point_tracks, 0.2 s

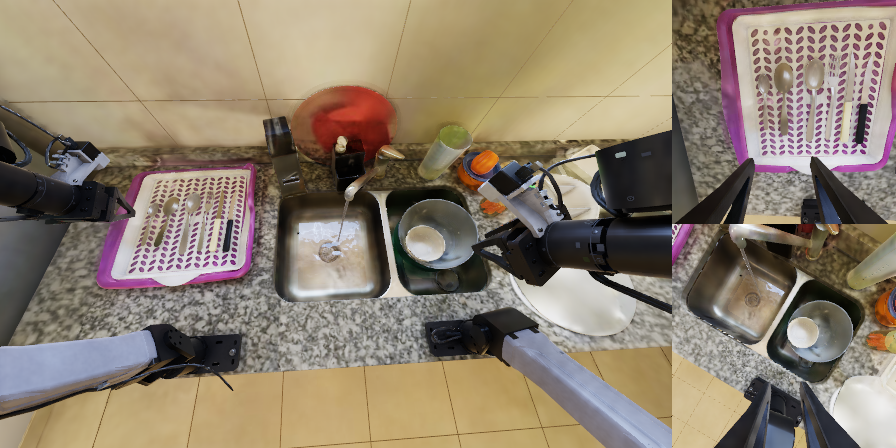R 251 31 351, -26 6 96, 83 -50 26, 32. L -468 -24 443, -6 20 98, 100 -3 7, 59. Camera 562, 3 -42 -91
0: (589.0, 244.7, 0.236)
1: (476.6, 250.9, 0.344)
2: (497.0, 234.5, 0.358)
10: (37.6, 193.3, 0.325)
11: (133.2, 212.2, 0.445)
12: (92.7, 213.3, 0.440)

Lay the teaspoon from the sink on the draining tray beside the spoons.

0: (588.9, 244.8, 0.236)
1: (476.3, 251.1, 0.344)
2: (497.1, 234.3, 0.358)
10: (38.0, 198.5, 0.322)
11: (134.9, 217.1, 0.441)
12: (94.1, 219.8, 0.436)
